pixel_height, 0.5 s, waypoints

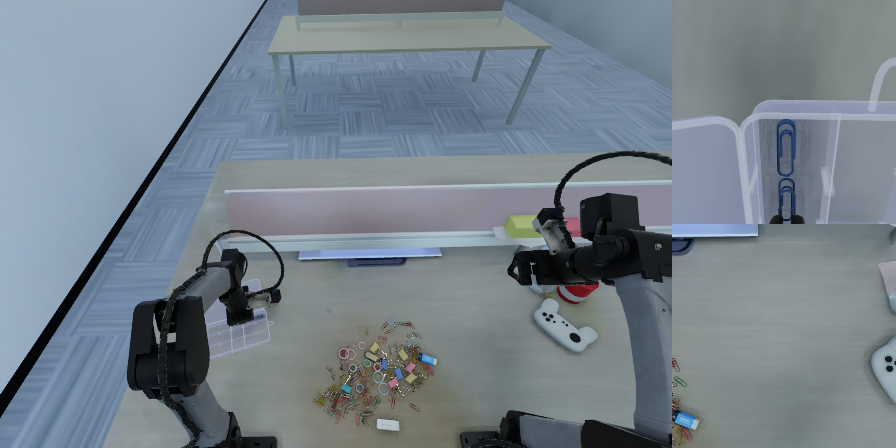R 409 531 349, -1 88 48, 100 0 2, 93. L -275 813 385, 0 100 4, 30 4 -95, 5. Camera 839, -1 73 68, 100 2 0

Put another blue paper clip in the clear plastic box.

R535271308 L245317028501500501515
